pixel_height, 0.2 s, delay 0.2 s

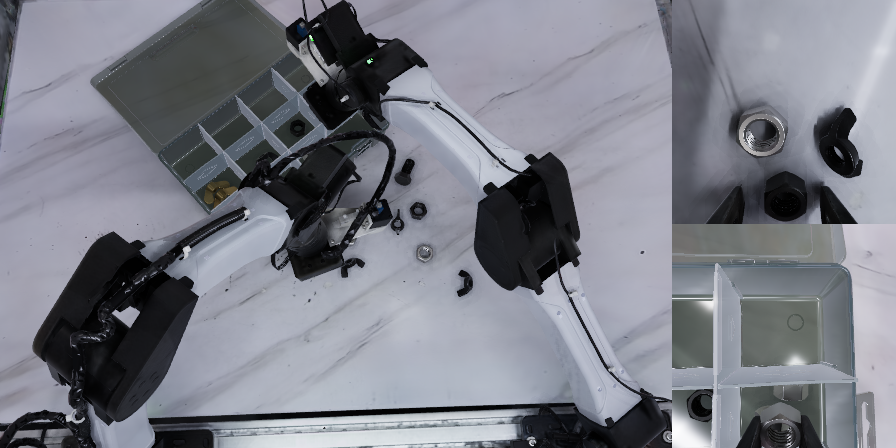R -15 849 499, -28 88 39, 75 -5 66, 23. L -24 886 265, 19 98 6, 31 0 -95, 50. Camera 901, 0 94 33, 100 0 0

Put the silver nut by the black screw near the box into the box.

R326095050502500501485 L322251015500500500501
